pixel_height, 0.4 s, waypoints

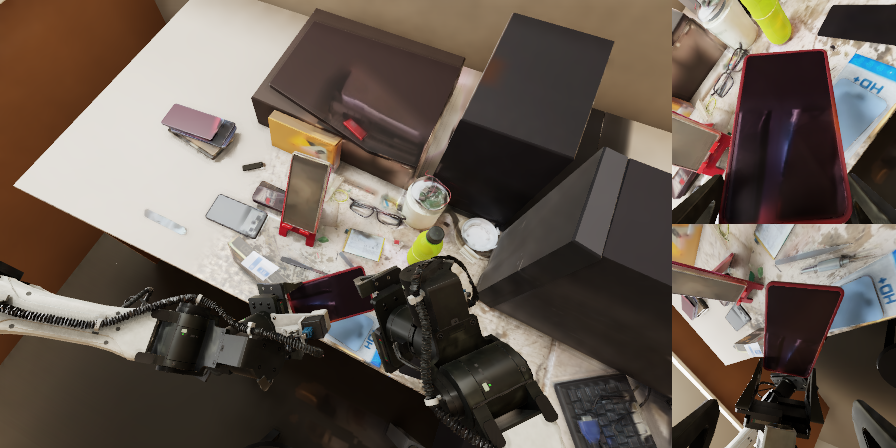R 54 565 98, -44 81 40, 30 55 -78, 94. L -64 657 114, 59 65 47, 21 44 -87, 86. Camera 794, 0 92 40, 100 0 0

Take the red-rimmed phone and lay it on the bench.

R364306208498502498500 L320309172499497480459
